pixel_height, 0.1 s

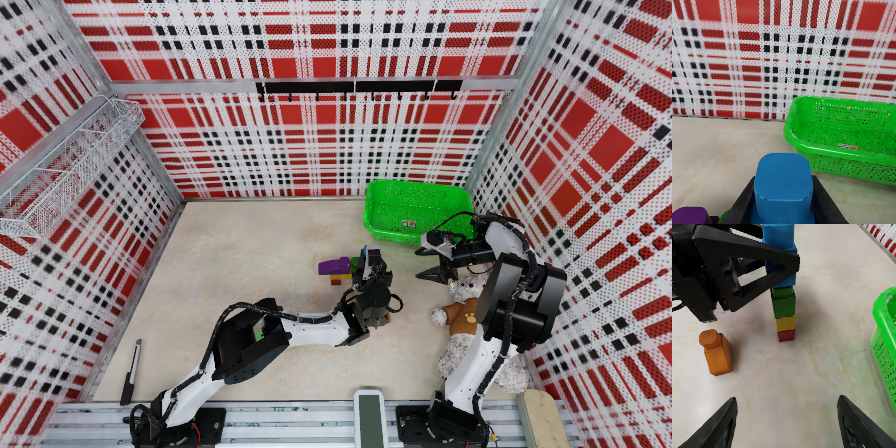R 229 665 407, -82 55 13, 17 1 99, 71. L 84 641 426, -2 -1 100, 100 -3 1, 31. Camera 805, -1 77 64, 100 1 0

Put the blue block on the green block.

R420264140500500500501 L369254162500500500469
